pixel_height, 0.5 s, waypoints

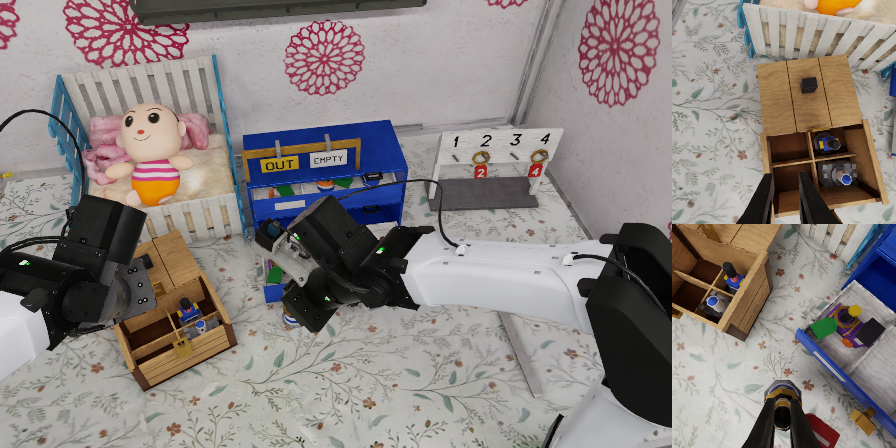R -62 635 410, -52 79 33, 55 2 83, 13. L -292 588 384, -24 81 54, 91 0 41, 21. Camera 745, 0 76 66, 100 0 0

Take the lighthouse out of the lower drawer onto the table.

R275333087502504502487 L118296157500500500501
